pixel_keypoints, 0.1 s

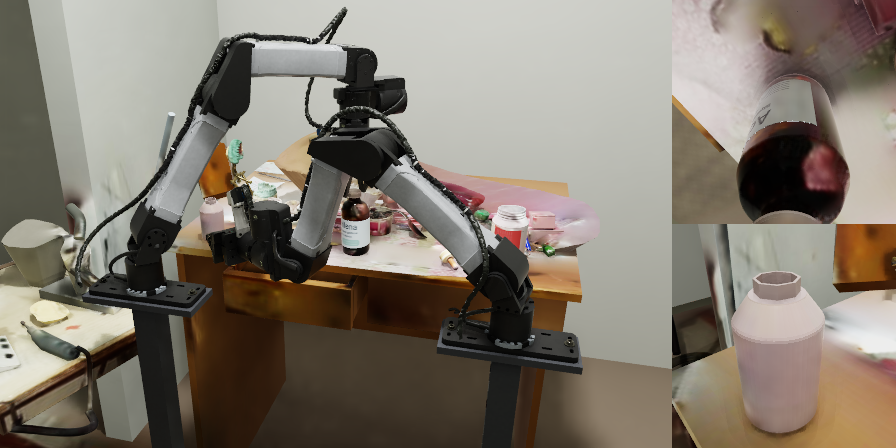R -216 19 1281, -57 -24 78, 82 -23 53, 85. L 34 -69 1237, 0 93 37, 75 -24 61, 47. Camera 549, 0 -92 -39

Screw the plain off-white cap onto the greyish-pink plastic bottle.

R422537500370523499418504501 L517356499528440498505450501
